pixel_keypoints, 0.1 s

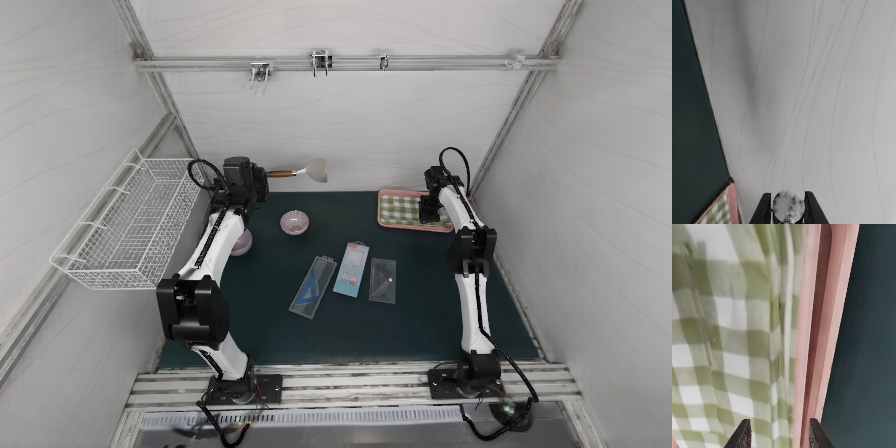R 343 -24 1078, 0 41 91, -8 91 -41, 33. L -227 -151 844, 6 -49 87, 2 -87 -49, 18. Camera 877, 0 -64 -77

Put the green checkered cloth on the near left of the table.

R598470498588482499589504493 L413446486425417488427429482
